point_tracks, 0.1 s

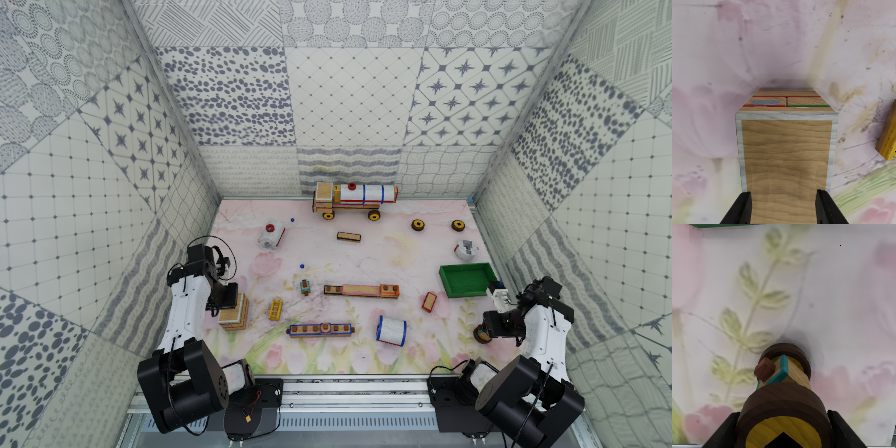R 462 303 796, 0 47 88, 100 -2 1, 51. L -326 238 816, -3 51 86, 100 -5 6, 40. Camera 894, 0 -63 -78
0: (518.2, 320.9, 0.690)
1: (482.1, 327.8, 0.795)
2: (506.2, 327.2, 0.796)
10: (212.5, 291.5, 0.712)
11: (237.3, 302.6, 0.817)
12: (216.9, 304.0, 0.814)

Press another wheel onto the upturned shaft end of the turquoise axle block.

0: (517.9, 320.8, 0.693)
1: (488.6, 327.9, 0.798)
2: (498.8, 327.6, 0.798)
10: (212.6, 291.6, 0.712)
11: (237.4, 302.6, 0.818)
12: (216.8, 304.0, 0.814)
